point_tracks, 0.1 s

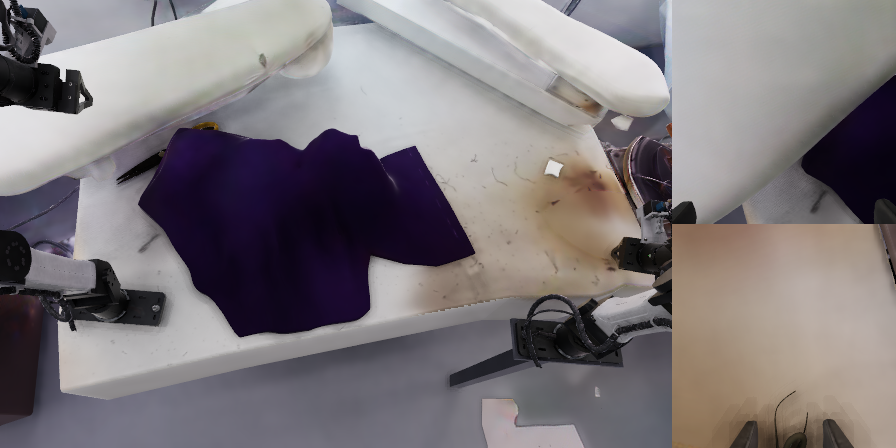R 633 67 951, 6 1 100, 98 16 -6, 34. L -470 -215 735, 3 -6 100, 99 10 -2, 94. Camera 899, 1 -42 -91
0: (662.2, 258.1, 0.831)
1: (611.7, 252.4, 0.953)
2: (637.0, 256.6, 0.949)
10: (2.8, 77.4, 0.615)
11: (91.9, 100.3, 0.734)
12: (26.0, 93.8, 0.736)

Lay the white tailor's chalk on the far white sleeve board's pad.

0: (668.2, 247.7, 0.803)
1: (615.8, 243.4, 0.925)
2: (641.8, 248.3, 0.921)
10: (2.7, 77.3, 0.615)
11: (91.9, 100.2, 0.734)
12: (26.0, 93.8, 0.736)
